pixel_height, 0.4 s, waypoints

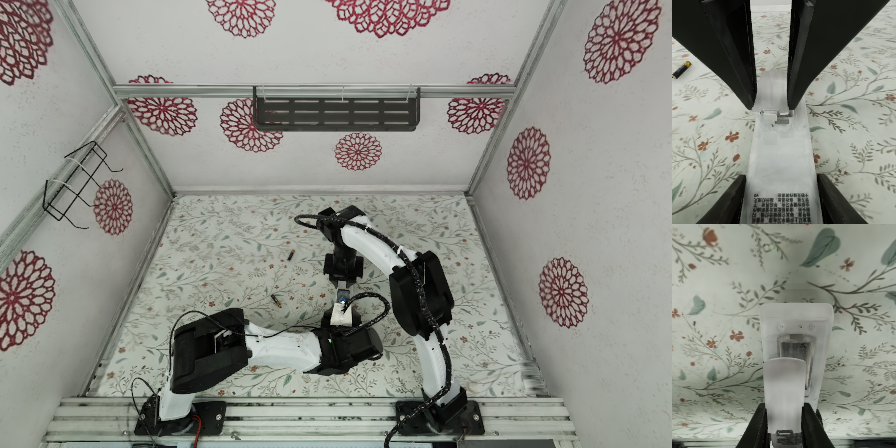R 16 795 437, -4 99 -12, 100 3 -9, 24. L 17 826 372, 7 49 87, 100 1 -9, 49. Camera 887, 0 77 64, 100 0 0

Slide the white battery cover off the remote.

R324284069509500496499 L343317025503500499457
